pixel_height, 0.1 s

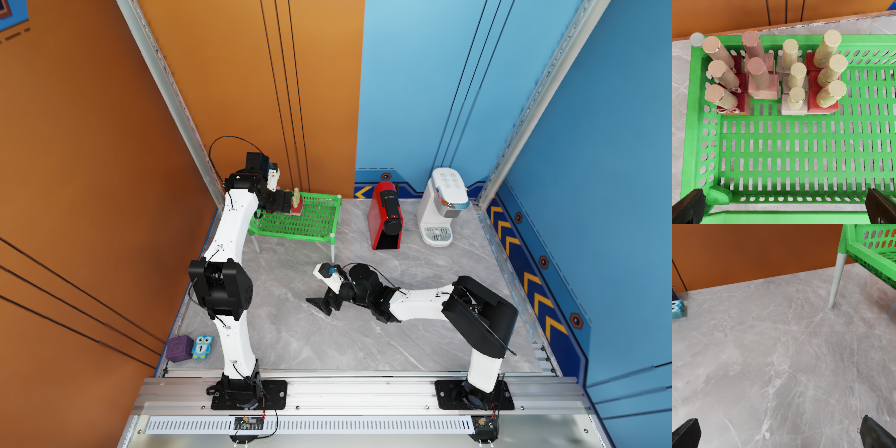R -65 770 392, -88 34 33, 35 0 94, 94. L -204 654 625, 8 84 53, 99 0 -14, 95. Camera 892, 0 77 64, 100 1 0

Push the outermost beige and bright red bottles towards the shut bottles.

done
